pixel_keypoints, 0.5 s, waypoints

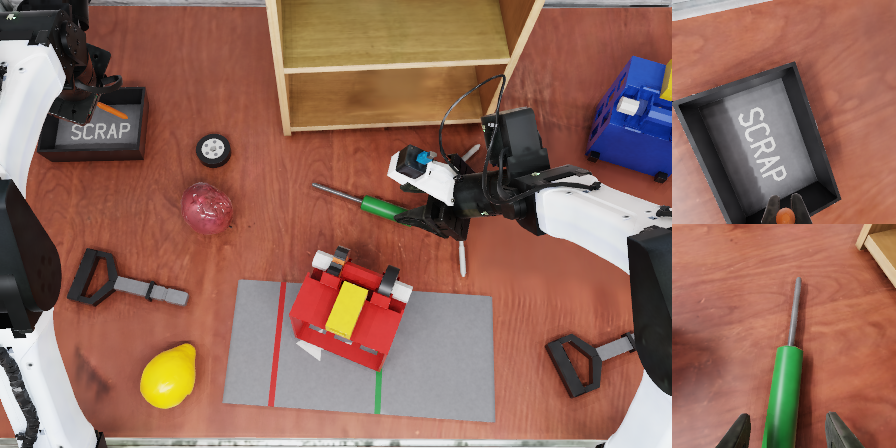R 99 -30 883, -75 7 66, 24 -90 36, 45. L -357 -179 871, -29 3 96, 31 -94 12, 7. Camera 855, 0 -37 -93

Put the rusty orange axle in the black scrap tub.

R646454500565501498574437501 L235288540241307531236326532
